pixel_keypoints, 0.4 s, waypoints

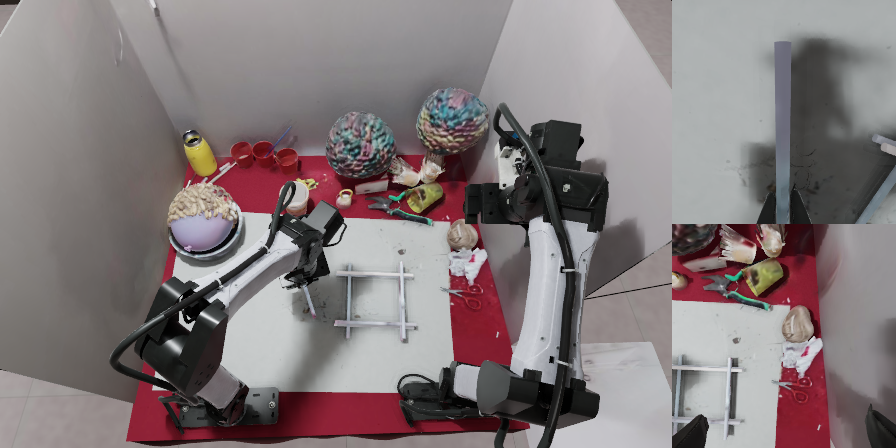R 279 -30 731, 1 1 100, 100 -1 -1, 92. L -74 117 913, -7 36 93, 95 -27 17, 7. Camera 931, -1 -49 -87

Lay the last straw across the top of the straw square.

R687468500623475500689474500 L513578488515594489507594494
